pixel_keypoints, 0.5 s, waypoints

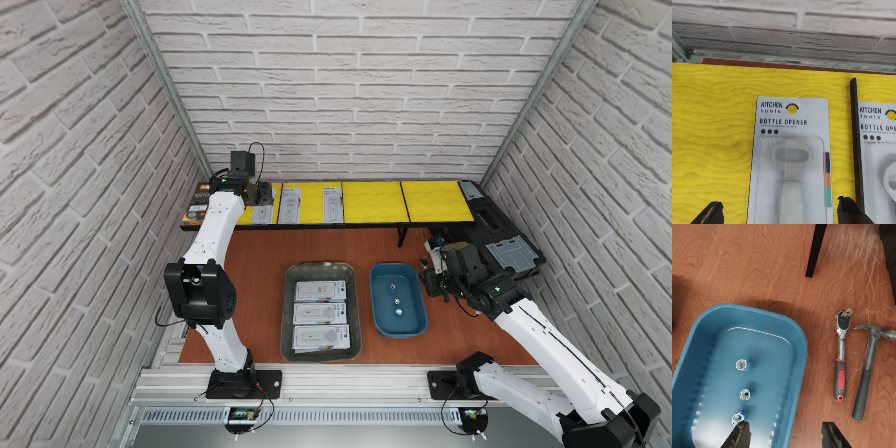R 264 144 771, -17 1 99, 96 -20 17, 42. L -252 -90 870, -7 -4 100, 100 -6 7, 59. Camera 886, 1 -63 -78

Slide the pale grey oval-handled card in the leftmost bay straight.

R617588500581580499603572501 L414456508435460506413460508
